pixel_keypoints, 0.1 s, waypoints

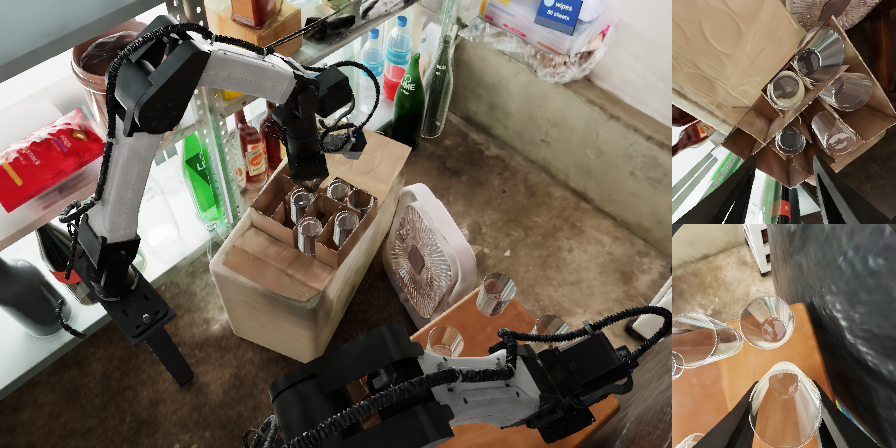R 313 248 771, 48 32 82, 35 78 -52, 51. L -52 -95 1071, 6 53 85, 21 82 -53, 59. Camera 960, 0 -56 -83

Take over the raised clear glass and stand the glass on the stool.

R702758514713752497724781525 L463386522470473515462424519
